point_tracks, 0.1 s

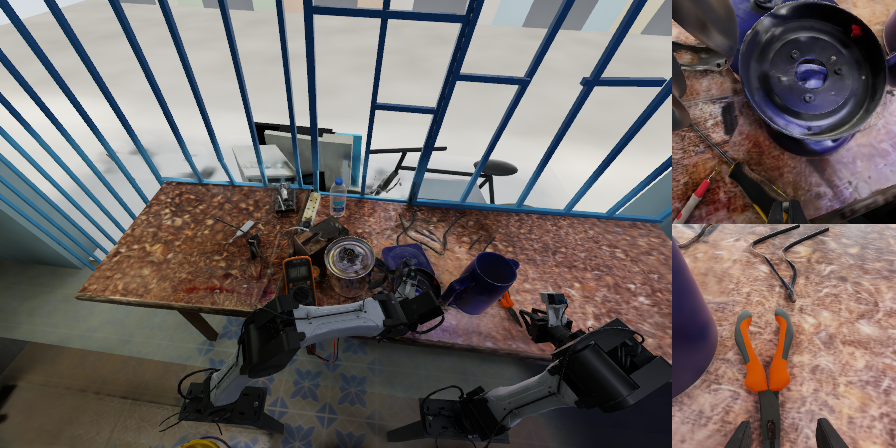R 595 274 827, -9 -28 96, 100 -7 7, 38. L 189 239 777, 27 10 96, 91 31 -29, 5. Camera 858, 2 -65 -76
0: (564.2, 339.9, 0.713)
1: (520.2, 313.8, 0.825)
2: (538.1, 312.0, 0.829)
10: (399.3, 316.0, 0.663)
11: (405.5, 308.5, 0.774)
12: (397.0, 305.0, 0.781)

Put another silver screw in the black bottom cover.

0: (560.1, 341.1, 0.720)
1: (516.3, 314.9, 0.831)
2: (533.7, 312.9, 0.837)
10: (415.8, 299.0, 0.706)
11: (424.2, 290.4, 0.812)
12: (417.9, 287.0, 0.820)
